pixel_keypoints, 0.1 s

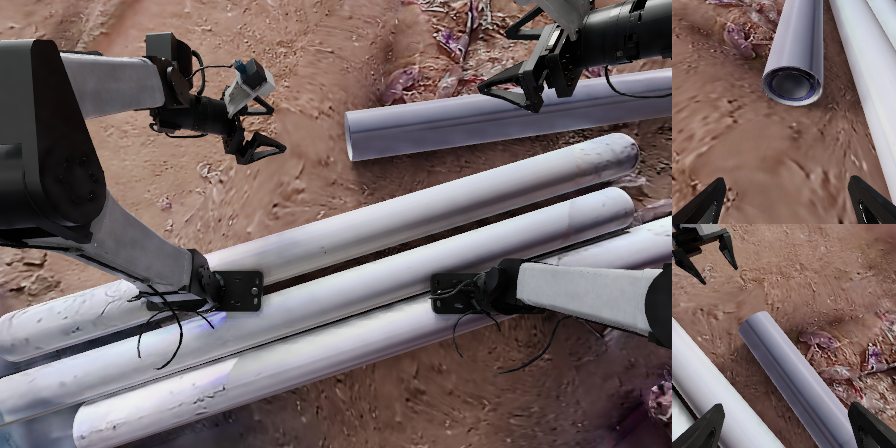R 222 -220 434, -60 -18 78, 47 -86 17, 93. L -118 -178 606, 79 0 62, 30 87 -38, 93. Camera 687, 2 -18 -98

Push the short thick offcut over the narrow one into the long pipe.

done
